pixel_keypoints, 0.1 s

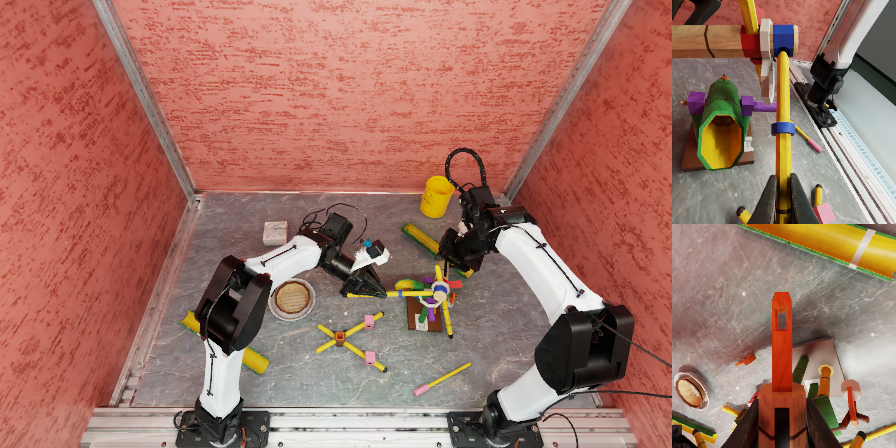R 273 93 842, -24 40 88, 85 53 -1, 28. L 110 163 796, 84 54 -2, -32 47 -82, 10. Camera 883, 1 -63 -77

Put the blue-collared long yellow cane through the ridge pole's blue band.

R635530500604551500610558500 L505561497546606503548597492
